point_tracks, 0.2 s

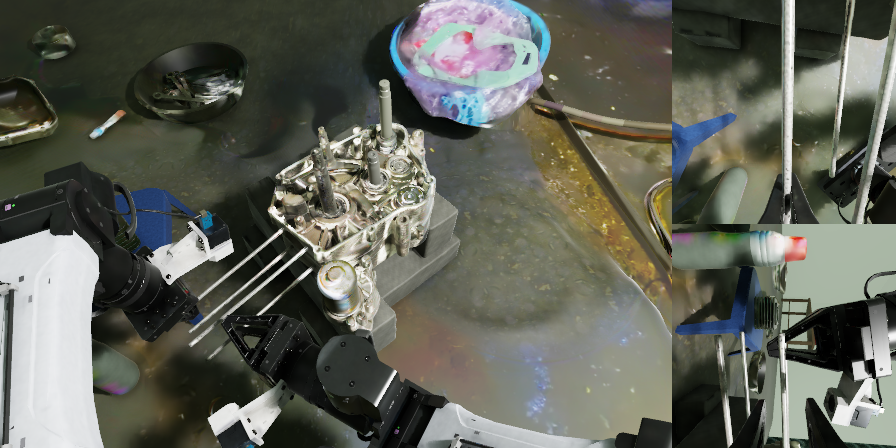R -120 129 550, -85 -34 41, -15 -58 -80, 32. L -191 113 584, 28 44 85, 67 55 -50, 5. Camera 738, -8 -58 -81
0: (319.3, 376.4, 0.501)
1: (244.0, 337.8, 0.571)
2: (230.0, 321.0, 0.530)
10: (125.8, 280.7, 0.482)
11: (193.6, 317.7, 0.578)
12: (183.9, 305.1, 0.591)

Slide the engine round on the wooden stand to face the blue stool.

0: (308.1, 370.2, 0.509)
1: (235.4, 333.3, 0.579)
2: (221.2, 316.6, 0.539)
10: (125.5, 281.4, 0.482)
11: (193.5, 318.3, 0.578)
12: (185.9, 308.4, 0.588)
